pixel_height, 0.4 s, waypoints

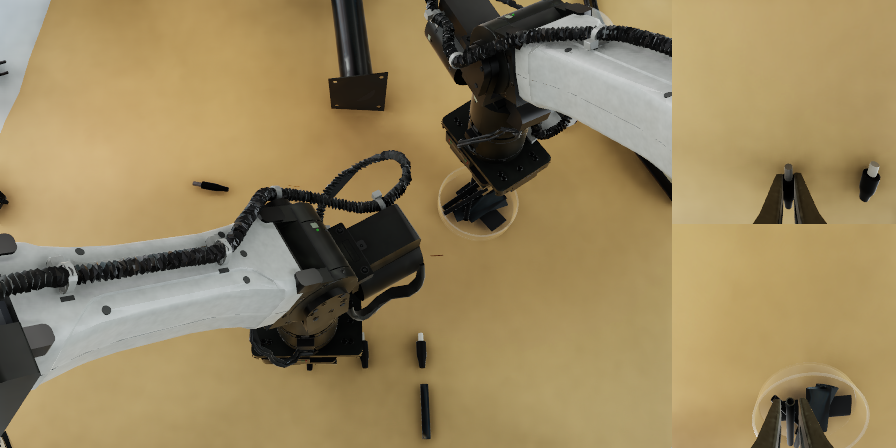R 163 676 354, 12 99 6, 52 -1 -85, 13. L -38 693 161, -3 100 -2, 100 3 1, 8. Camera 711, -1 92 40, 100 1 0

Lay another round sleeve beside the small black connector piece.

R488174035500500500499 L313345016501502498494
